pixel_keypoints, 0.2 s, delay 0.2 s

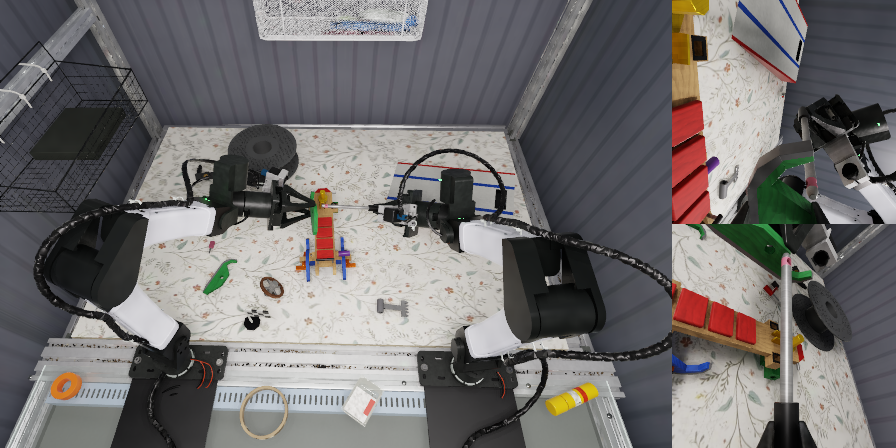R 99 -35 842, -86 -14 49, 7 -99 -15, 13. L -62 -35 830, 96 6 29, 26 -63 -73, 32. Camera 818, -1 -56 -83

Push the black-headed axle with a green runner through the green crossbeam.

R594487500542484499543471501 L419465491474464500474473473
